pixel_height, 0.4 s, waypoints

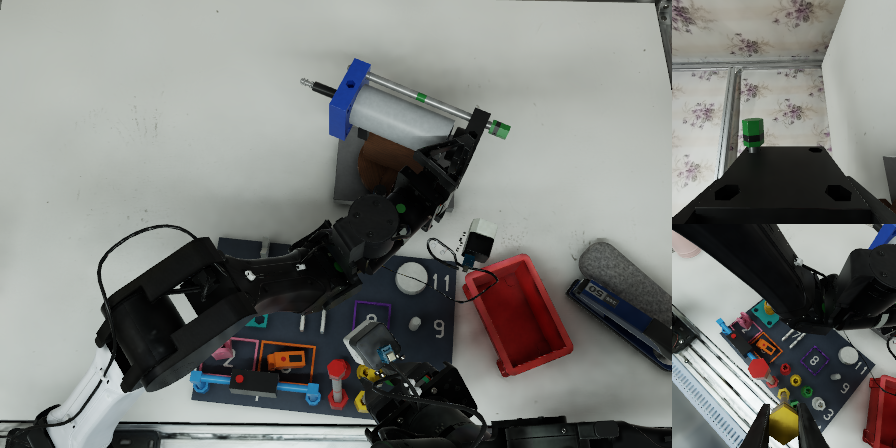R 49 729 97, -45 71 55, 77 0 63, 17. L 169 835 395, 71 0 70, -1 100 1, 79. Camera 990, 1 94 34, 100 -1 0

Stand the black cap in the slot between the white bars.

R379381256500500500483 L459160155500500500459
